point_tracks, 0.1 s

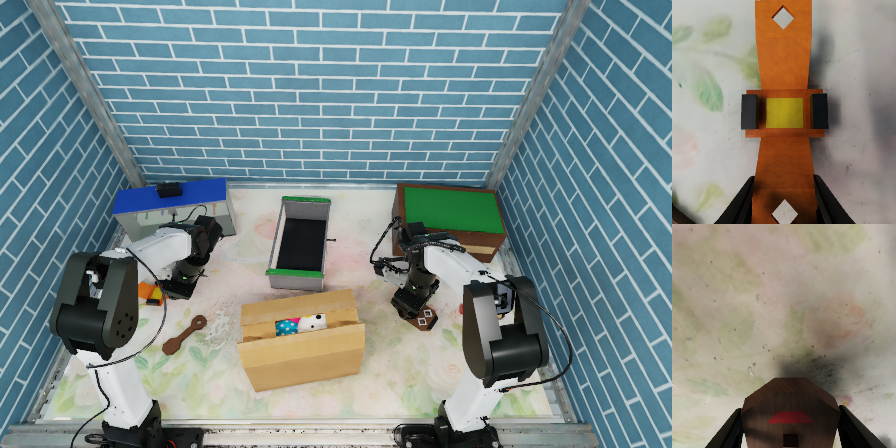R 184 203 909, -2 64 77, 63 -58 51, 62. L -404 164 927, -53 51 67, 7 -76 64, 39. Camera 875, 2 -64 -77
0: (420.1, 280.8, 0.817)
1: (401.5, 318.0, 0.889)
2: (419.1, 295.0, 0.930)
10: (188.0, 268.8, 0.846)
11: (179.5, 279.2, 0.946)
12: (171.2, 299.7, 0.908)

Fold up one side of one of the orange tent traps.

0: (422.2, 282.1, 0.805)
1: (409.5, 313.9, 0.886)
2: (414.3, 300.2, 0.910)
10: (192.1, 272.9, 0.859)
11: (179.4, 291.3, 0.942)
12: (177.3, 298.3, 0.929)
